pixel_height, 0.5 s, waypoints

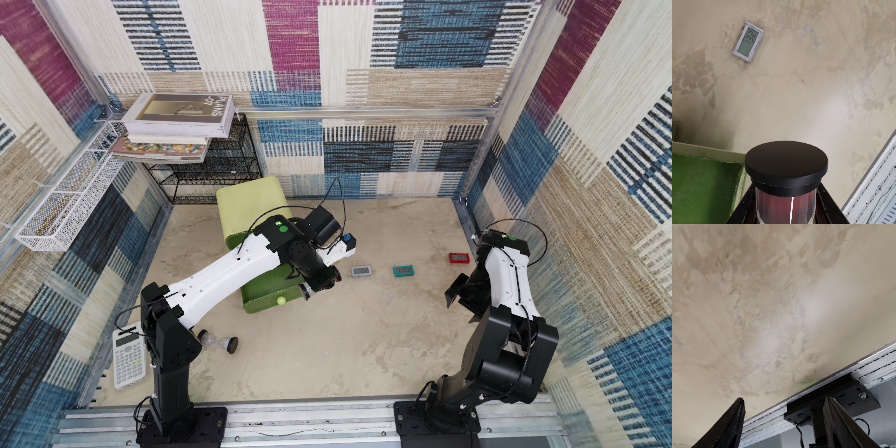R 320 765 332, -10 99 -12, 73 0 -68, 60. L -27 698 388, 31 94 13, 54 -6 -84, 34. Camera 904, 0 78 63, 100 0 0

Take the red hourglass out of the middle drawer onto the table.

R461312139500500500501 L380318089506473500466
